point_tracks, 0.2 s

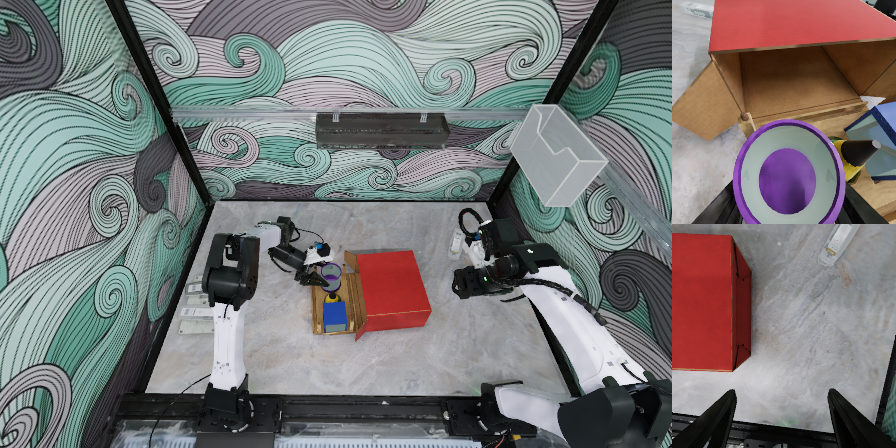R 341 156 765, -5 35 93, 99 -9 9, 76. L -31 160 949, 81 49 31, -15 70 -70, 64. Camera 884, 0 -65 -76
0: (496.4, 276.5, 0.653)
1: (452.5, 287.7, 0.761)
2: (488.6, 283.4, 0.769)
10: (293.5, 257.5, 0.912)
11: (323.8, 286.2, 0.920)
12: (328.5, 264.5, 0.978)

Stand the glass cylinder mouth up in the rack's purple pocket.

0: (496.4, 276.6, 0.653)
1: (452.3, 287.8, 0.761)
2: (488.8, 283.6, 0.769)
10: (293.5, 258.4, 0.912)
11: (324.0, 286.2, 0.922)
12: (328.3, 266.5, 0.976)
